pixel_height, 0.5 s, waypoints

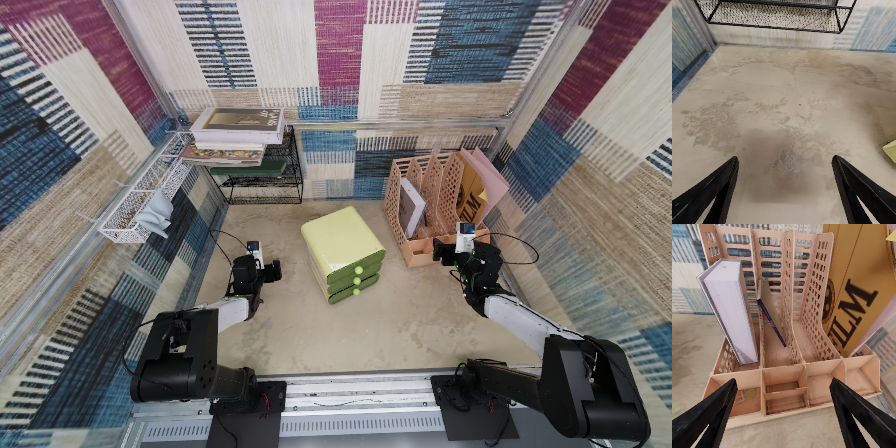R 372 644 449, 0 31 95, 100 -4 1, 94. L -268 738 423, -5 53 84, 100 -3 7, 94. Camera 805, -1 78 63, 100 1 0

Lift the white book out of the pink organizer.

R427214204463469504500
